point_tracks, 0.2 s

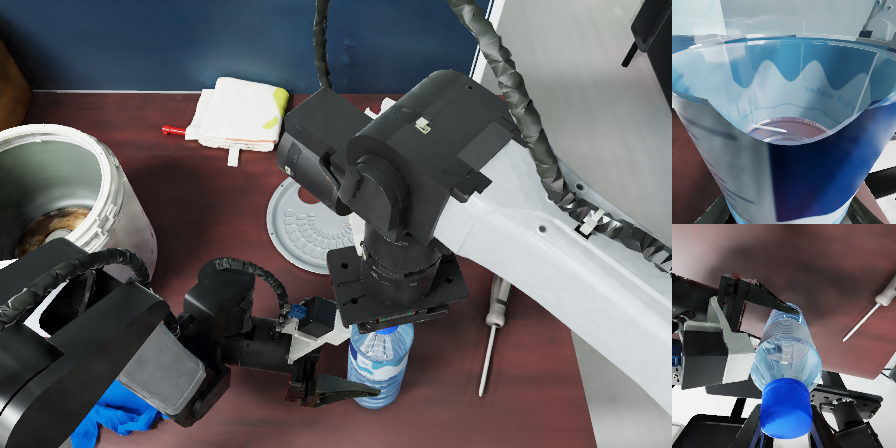R 47 85 522, -1 53 85, 97 -19 13, 31. L 40 155 641, 98 18 6, -12 83 -55, 62. Camera 700, 1 -53 -85
0: (401.0, 252.9, 0.420)
1: (360.0, 322.6, 0.519)
2: (413.6, 310.7, 0.526)
10: (265.7, 344.1, 0.633)
11: (368.2, 398.5, 0.618)
12: (374.3, 328.0, 0.663)

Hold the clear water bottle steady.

0: (400.3, 249.8, 0.422)
1: (361.3, 309.4, 0.525)
2: (408.4, 318.6, 0.522)
10: (265.7, 344.2, 0.633)
11: (368.9, 390.9, 0.623)
12: (373.7, 334.8, 0.659)
